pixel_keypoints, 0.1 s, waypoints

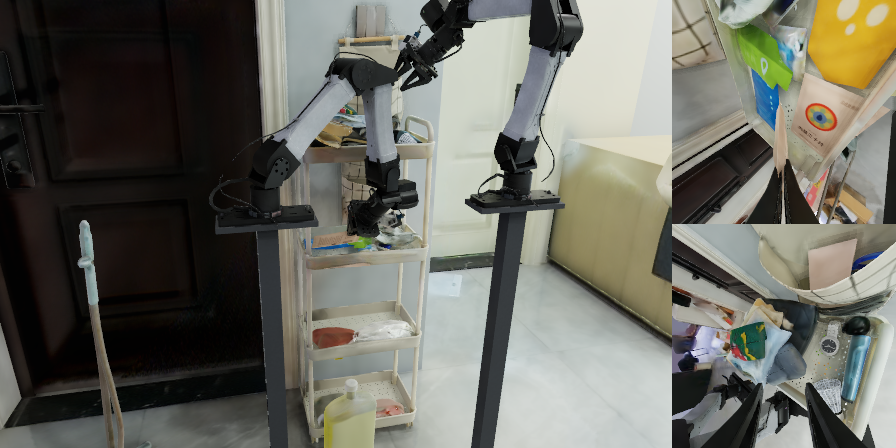R 167 -378 1293, -69 55 48, 71 37 60, 46. L 41 22 1334, -42 46 78, 17 89 -42, 4. Camera 574, 0 -94 -34

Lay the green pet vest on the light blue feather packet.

R598225490552258491569279499 L535481500516516501514508499
